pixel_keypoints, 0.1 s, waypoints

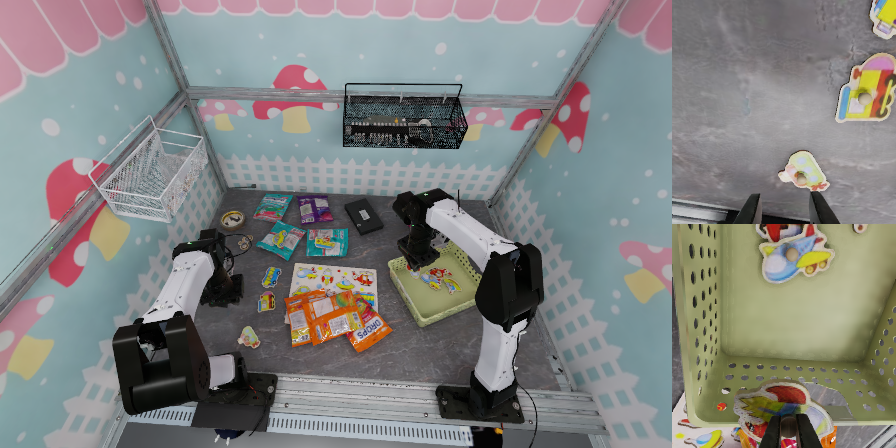R 232 126 812, 8 71 70, 51 57 -65, 11. L -291 219 766, -1 64 77, 98 -15 13, 29. Camera 833, 1 -64 -77

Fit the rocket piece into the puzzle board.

R570524497561561492569566507 L383586499404615498389619500
